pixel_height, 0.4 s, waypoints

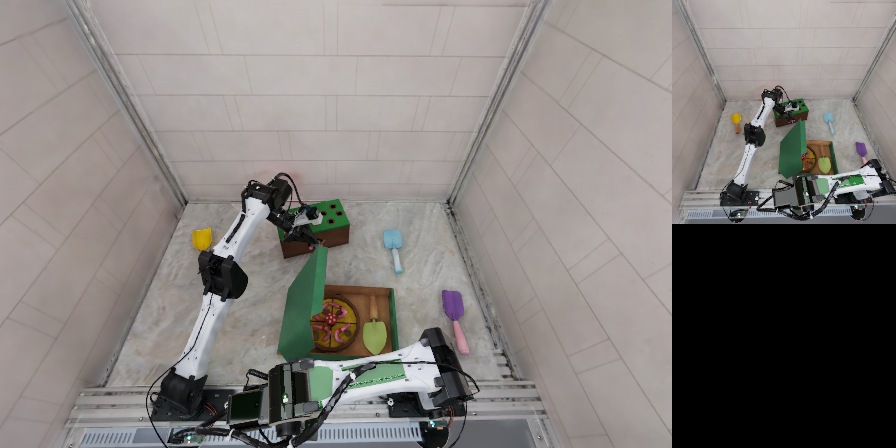R -60 710 113, 1 97 22, -4 23 -97, 92. L -65 736 547, 77 60 -22, 22 8 97, 0. Camera 893, 1 77 64, 100 -1 0

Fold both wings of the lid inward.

R306395183500500500501 L315243155493500504500
